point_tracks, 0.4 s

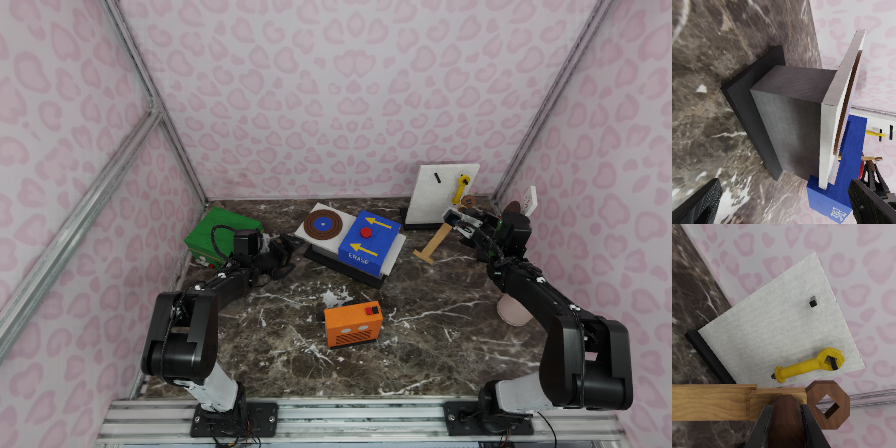R 359 -29 871, -20 -57 80, 47 -77 -43, 20. L -119 90 924, 65 -14 75, 35 -82 -46, 91. Camera 887, 0 -64 -77
0: (488.6, 239.7, 0.775)
1: (458.9, 219.4, 0.879)
2: (468.0, 208.3, 0.862)
10: (263.4, 263.9, 0.834)
11: (302.0, 239.5, 0.899)
12: (291.1, 268.1, 0.950)

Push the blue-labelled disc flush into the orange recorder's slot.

0: (480.6, 238.5, 0.796)
1: (450.0, 213.9, 0.886)
2: (453.9, 206.2, 0.869)
10: (272.0, 253.2, 0.852)
11: (309.2, 227.9, 0.909)
12: (299.7, 256.0, 0.967)
